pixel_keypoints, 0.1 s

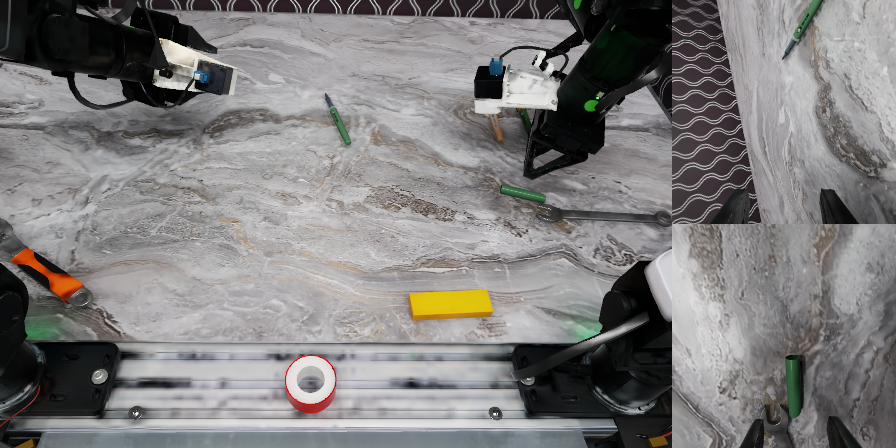R 247 -81 614, -20 54 81, 34 -74 58, 37. L -172 -200 637, 52 -12 85, -24 93 28, 43. Camera 489, 3 -64 -77

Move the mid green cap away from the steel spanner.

R759300501700441492704392500 L285244500364308501371229499
